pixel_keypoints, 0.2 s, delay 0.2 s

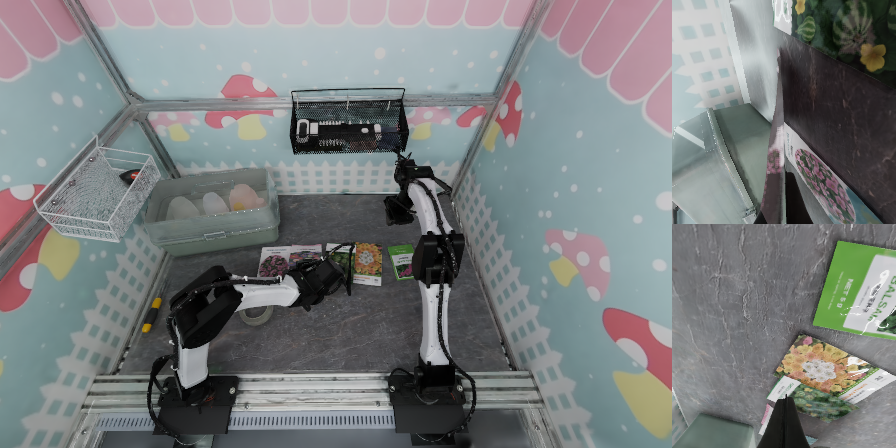R 187 -6 971, -20 52 83, 27 85 -46, 0. L -104 132 929, -23 -33 92, -1 94 33, 4. Camera 889, 0 -62 -78

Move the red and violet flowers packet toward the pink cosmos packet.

R566470507553496505555503505 L474587500469562498469556502
